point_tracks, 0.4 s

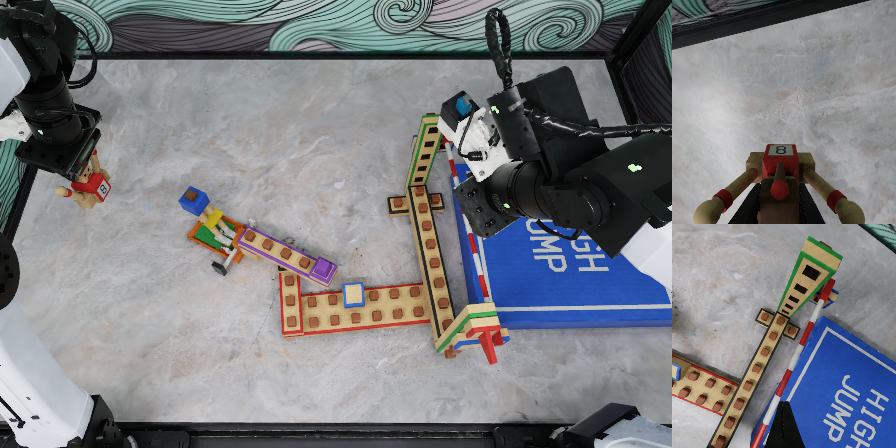R 172 -43 588, -16 -6 99, 84 -54 10, 0. L -383 -83 686, -24 44 87, 21 -85 49, 26. Camera 717, 0 -45 -89
0: (525.9, 188.7, 0.470)
1: (466.1, 193.9, 0.587)
2: (478.9, 185.5, 0.589)
10: (51.8, 115.4, 0.583)
11: (82.6, 155.5, 0.698)
12: (67.4, 180.4, 0.675)

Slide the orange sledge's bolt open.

0: (465.8, 193.9, 0.490)
1: (417.8, 194.0, 0.607)
2: (428.8, 183.4, 0.608)
10: (69.7, 97.8, 0.529)
11: (98.0, 142.8, 0.643)
12: (85.8, 161.7, 0.629)
